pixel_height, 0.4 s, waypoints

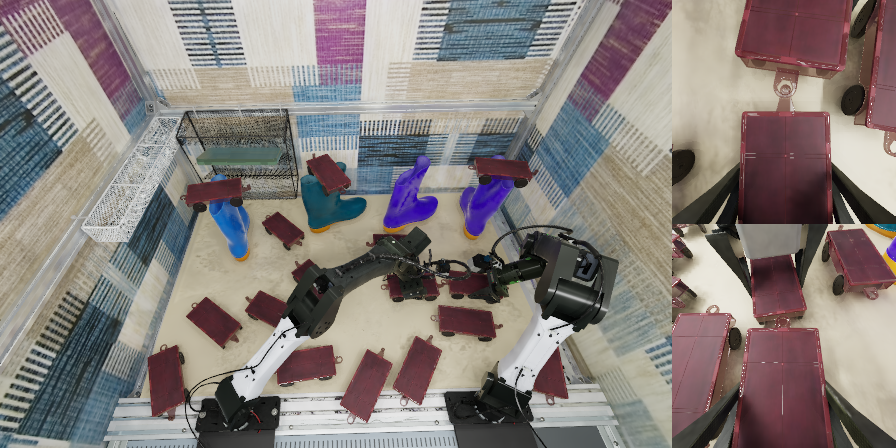R 392 822 432, -72 69 8, 13 2 99, 75. L 240 842 439, 50 87 2, 3 0 -100, 75. Camera 879, -1 78 63, 100 2 0

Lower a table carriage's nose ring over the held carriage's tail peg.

R472284059502500497489 L418285037500500500489
